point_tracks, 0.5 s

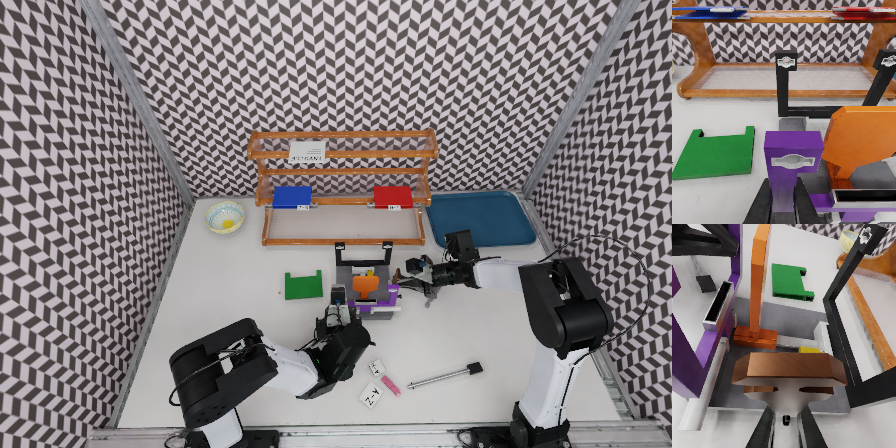R 166 152 927, -87 22 44, 0 -90 44, 17. L 7 188 858, 1 -58 81, 100 -2 -2, 16. Camera 875, -2 -63 -77
0: (444.1, 274.6, 0.874)
1: (399.0, 288.4, 0.919)
2: (398.0, 274.7, 0.935)
10: (339.0, 342.7, 0.760)
11: (346.2, 300.6, 0.857)
12: (331.7, 300.8, 0.858)

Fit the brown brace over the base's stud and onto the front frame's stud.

0: (444.8, 281.1, 0.865)
1: (398.5, 284.4, 0.923)
2: (398.3, 276.7, 0.925)
10: (339.0, 342.8, 0.760)
11: (343.0, 300.7, 0.858)
12: (334.9, 300.8, 0.858)
